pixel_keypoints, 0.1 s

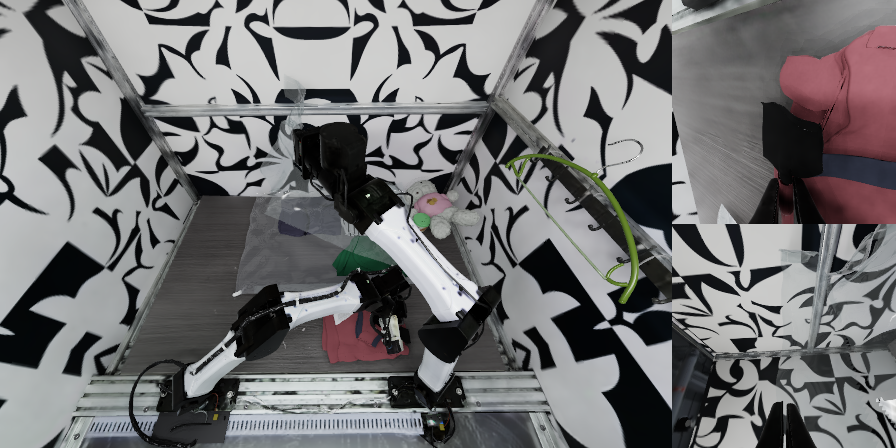R -83 -196 531, -52 -68 52, -8 65 76, 1. L 194 299 743, 55 62 56, -83 37 41, 9. Camera 801, 0 -63 -78

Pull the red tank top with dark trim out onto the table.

R490412500463363505463372495 L546619494560645490567643495
